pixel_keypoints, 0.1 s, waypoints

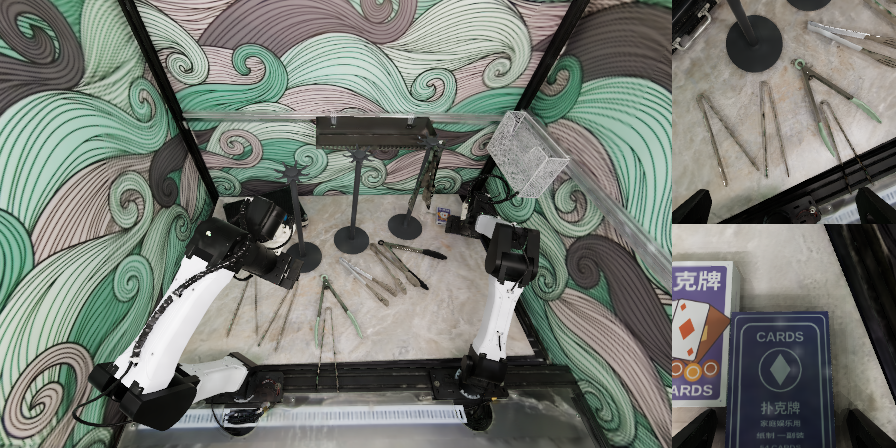R 501 22 1112, 14 11 98, 97 20 -16, 85. L -138 107 653, 14 32 94, 92 31 -25, 94. Camera 865, 1 -65 -76

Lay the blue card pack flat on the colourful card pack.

R630510510606512509635521507 L422552500464579501423554500
